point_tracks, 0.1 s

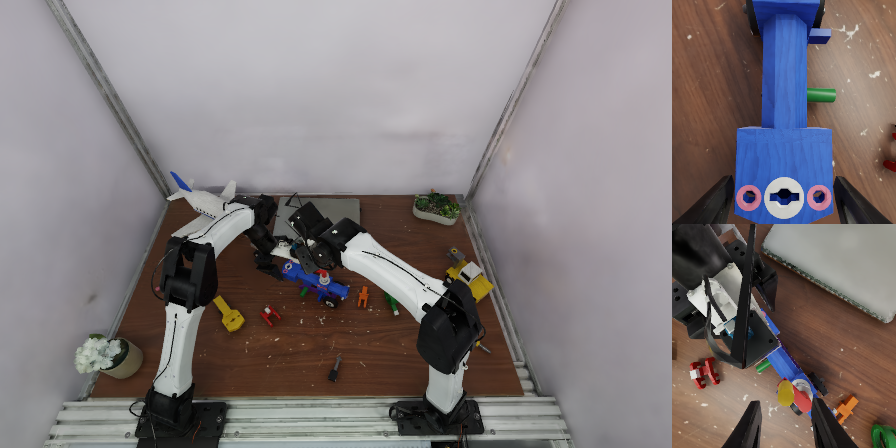R -58 89 833, -24 23 94, 87 -38 32, 37. L -150 133 965, 45 72 52, -41 69 -60, 75. Camera 896, 1 -63 -78
0: (323.1, 251.4, 0.720)
1: (303.9, 262.6, 0.824)
2: (323.2, 253.6, 0.842)
10: (263.8, 240.4, 0.902)
11: (278.3, 280.4, 0.937)
12: (294.1, 256.2, 0.993)

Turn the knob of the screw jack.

0: (323.1, 251.5, 0.720)
1: (304.0, 262.6, 0.824)
2: (323.1, 253.7, 0.842)
10: (264.3, 239.6, 0.895)
11: (279.0, 279.6, 0.932)
12: (295.0, 254.9, 0.987)
